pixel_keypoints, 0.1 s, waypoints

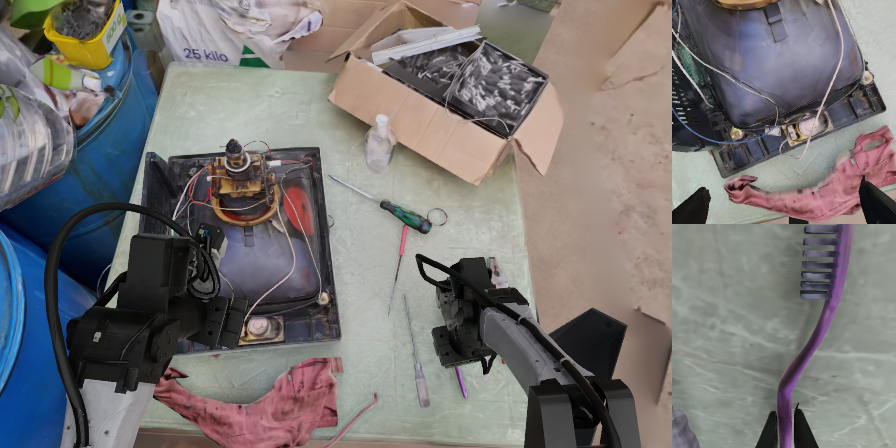R 216 239 908, -1 49 87, 98 -18 11, 9. L -182 113 711, 10 1 99, 96 26 -10, 91. Camera 931, 1 -47 -88

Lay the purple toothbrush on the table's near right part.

R634667502613698502623694501 L338638501409633501339602501
